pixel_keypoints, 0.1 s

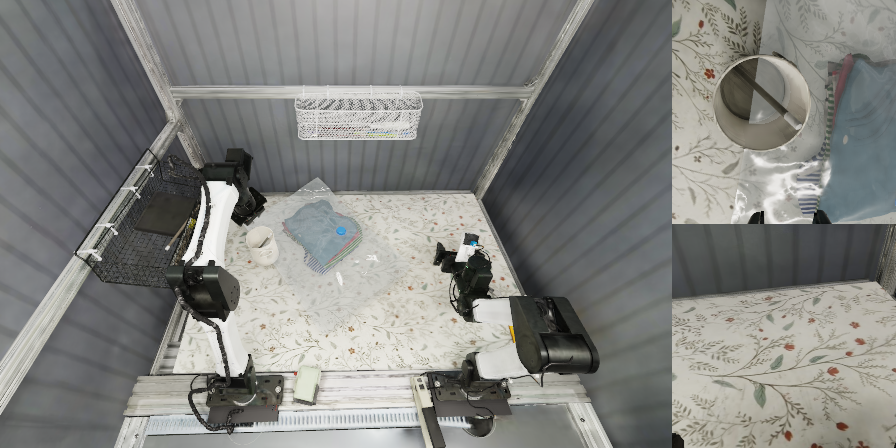R 390 78 906, 11 -60 79, 99 11 -5, 95. L -248 -19 829, -2 36 93, 65 -70 29, 22. Camera 885, 0 -63 -78

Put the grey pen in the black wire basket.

R627576500 L408464515423483511415495514
